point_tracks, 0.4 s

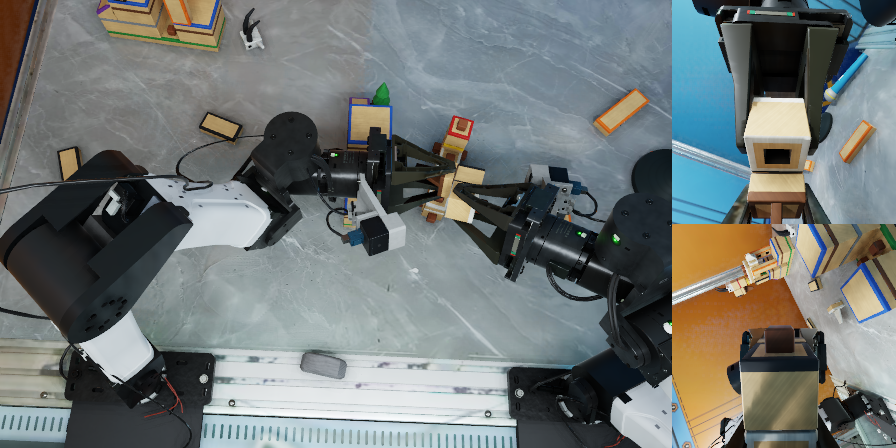R 147 -24 624, -82 -42 38, 0 68 73, 32. L 125 -53 651, 100 6 -5, 0 68 73, 31. Camera 792, 1 -32 -95
0: (567.5, 248.2, 0.578)
1: (468.2, 186.1, 0.605)
2: (460.2, 218.7, 0.643)
10: (340.2, 173.9, 0.658)
11: (437.2, 195.0, 0.670)
12: (443.3, 163.0, 0.633)

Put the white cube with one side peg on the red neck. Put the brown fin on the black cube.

0: (568.2, 247.9, 0.577)
1: (466.8, 195.6, 0.616)
2: (463.6, 208.0, 0.631)
10: (337.2, 175.2, 0.658)
11: (435.8, 186.0, 0.660)
12: (438.1, 173.7, 0.645)
